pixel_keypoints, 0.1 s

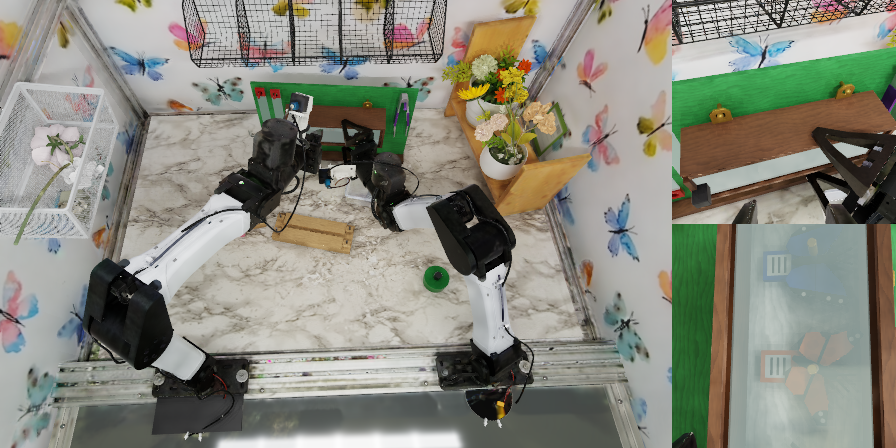R 25 -212 952, -47 -78 41, -1 -46 -89, 94. L -52 -189 797, 33 -63 71, 94 30 -16, 35. Camera 901, 0 -45 -89

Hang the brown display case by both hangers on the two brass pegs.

R541431484516399489517350480 L451408500488369500462358501
